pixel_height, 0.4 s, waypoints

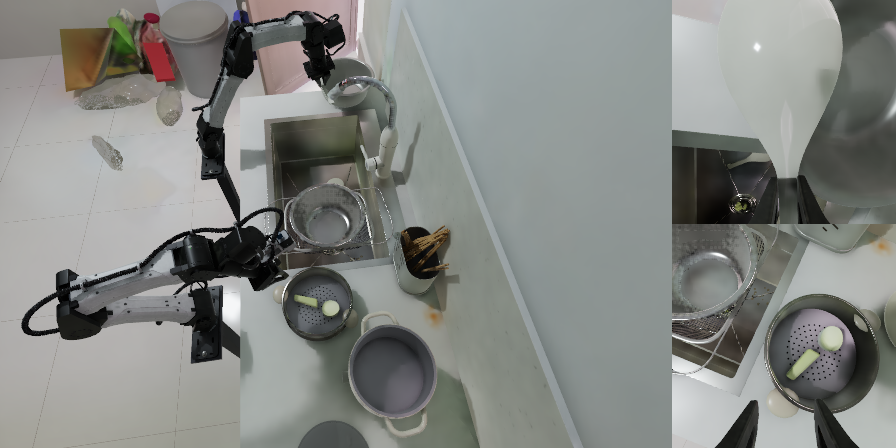R -141 838 342, 56 80 22, 50 -12 -86, 40. L -53 895 1112, 9 98 15, 94 -13 33, 14. Camera 1245, 0 87 49, 100 0 0

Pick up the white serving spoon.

R278253409480450476499 L313092406495541488486
